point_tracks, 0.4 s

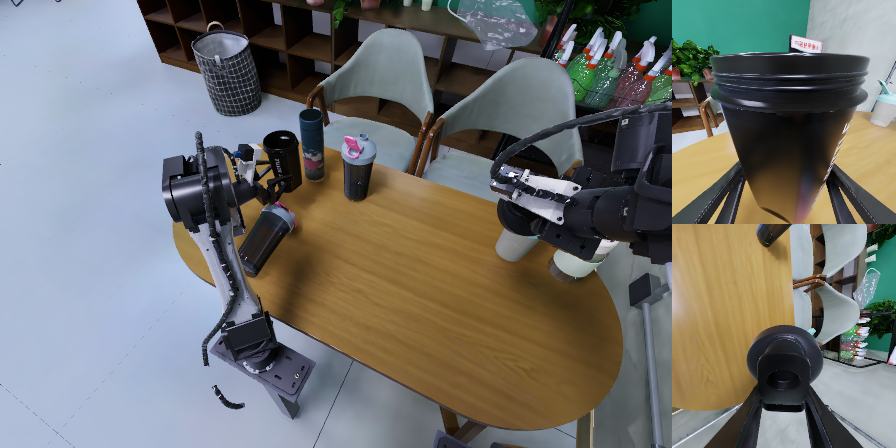R 310 -17 481, 9 -5 100, 42 -90 -8, 41. L -144 -136 838, 77 -51 39, 64 56 -53, 77. Camera 714, 0 -63 -78
0: (605.2, 213.9, 0.362)
1: (535.7, 231.2, 0.483)
2: (555.3, 193.7, 0.478)
10: (239.2, 193.2, 0.790)
11: (290.9, 180.4, 0.812)
12: (270.3, 162.7, 0.863)

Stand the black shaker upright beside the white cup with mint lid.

0: (605.3, 214.1, 0.362)
1: (542.2, 218.8, 0.482)
2: (548.6, 206.6, 0.480)
10: (256.5, 197.0, 0.769)
11: (307.1, 183.5, 0.791)
12: (293.1, 169.0, 0.828)
